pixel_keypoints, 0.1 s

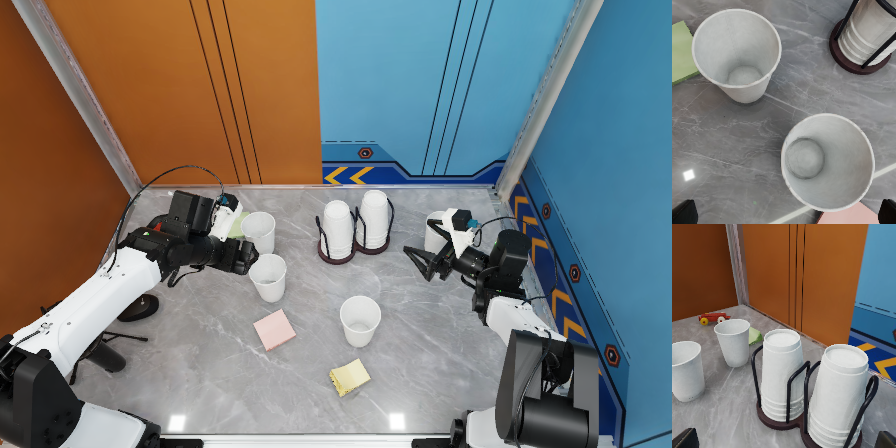R 181 27 820, -77 -44 46, 64 -58 51, 93. L -217 59 842, 31 9 95, 92 23 -32, 92. Camera 878, 0 -64 -77

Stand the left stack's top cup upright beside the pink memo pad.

R637560500569545498599495502 L362539483422551483376530487
